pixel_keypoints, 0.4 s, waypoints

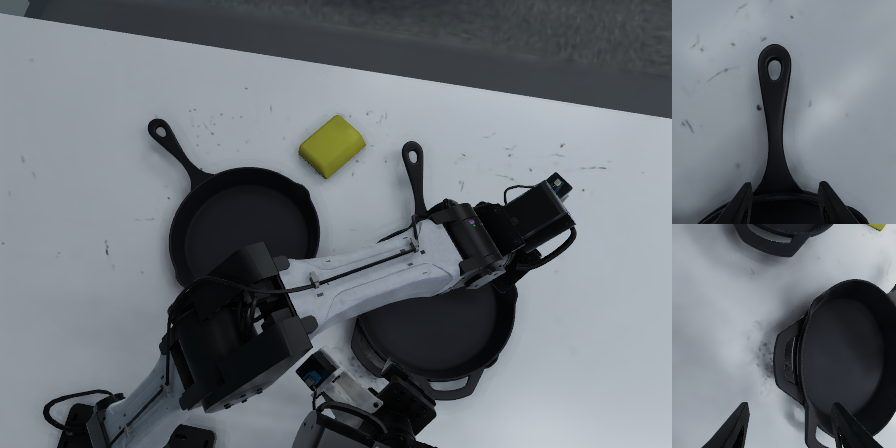R 50 198 693, -3 -27 96, 67 -72 -18, 61. L 232 27 778, 42 -1 91, 63 72 -28, 48. Camera 811, 0 -36 -93

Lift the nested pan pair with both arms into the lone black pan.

R546784591519730574554678578 L663509553691524548663483542
